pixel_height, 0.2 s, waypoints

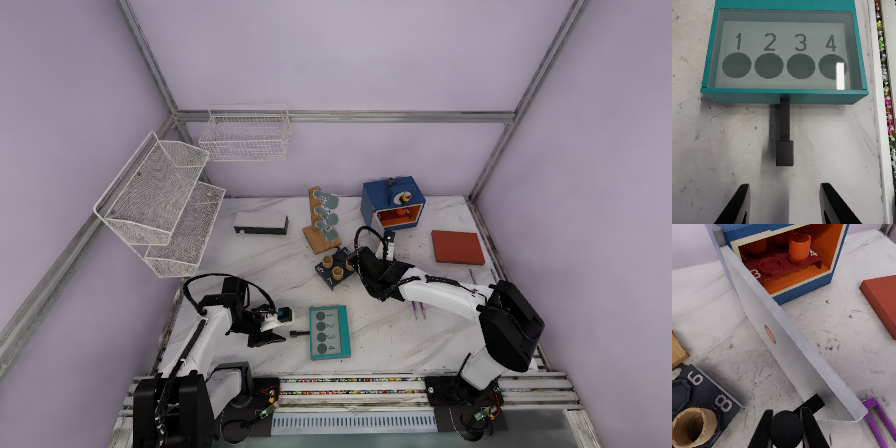R 154 750 466, 23 58 78, 96 0 -28, 17. L -152 819 262, 64 76 5, 8 0 -100, 42. Camera 882, 1 78 63, 100 -1 0

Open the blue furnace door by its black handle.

R380258133500497501497 L281331063500500500501
